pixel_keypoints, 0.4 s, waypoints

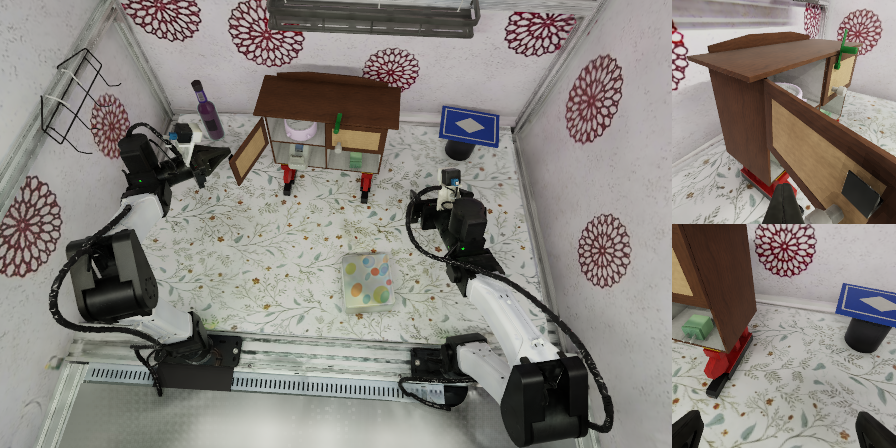R 228 -74 866, -14 -67 73, 99 -12 8, 93. L -262 -169 863, 84 -42 34, 54 75 -38, 0. Camera 935, 1 -46 -89

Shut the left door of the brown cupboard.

R615504500572458500620449500 L348434487396401495392394494
